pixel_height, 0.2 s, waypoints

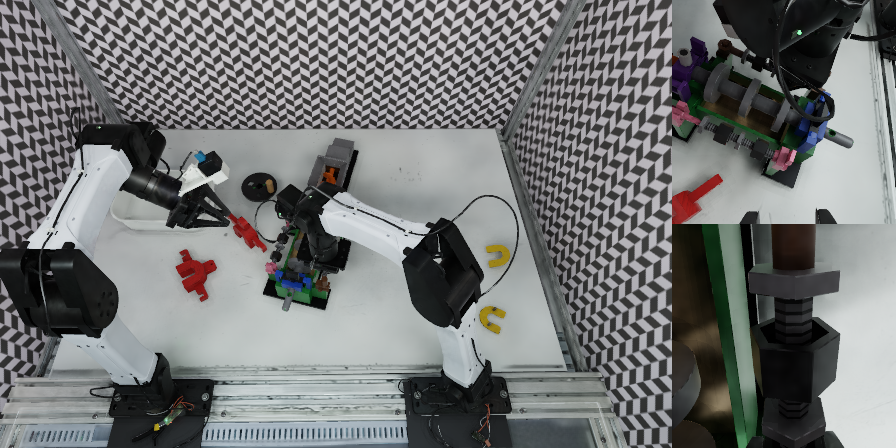R -13 803 374, 4 100 -1, 97 -5 -25, 22. L -212 639 405, 78 61 -9, 10 -26 -96, 24. Camera 880, 1 85 52, 100 -1 0

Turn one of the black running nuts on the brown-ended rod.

R326268074496500490478 L222220242495500500501
